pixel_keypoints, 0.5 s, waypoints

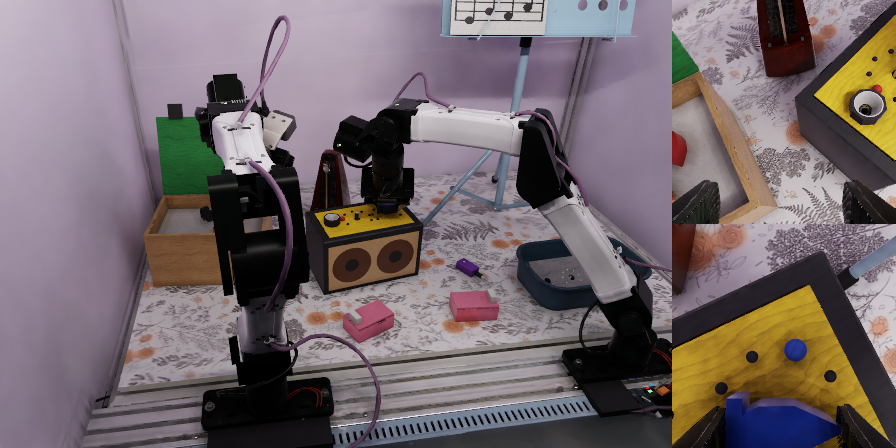R 107 -41 1094, 8 47 88, 99 3 -11, 41. L -111 -88 957, 25 19 95, 90 32 -30, 49. Camera 688, 1 -85 -52

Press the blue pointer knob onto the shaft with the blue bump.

R553427503537474501564474504 L412397500457437499422420501
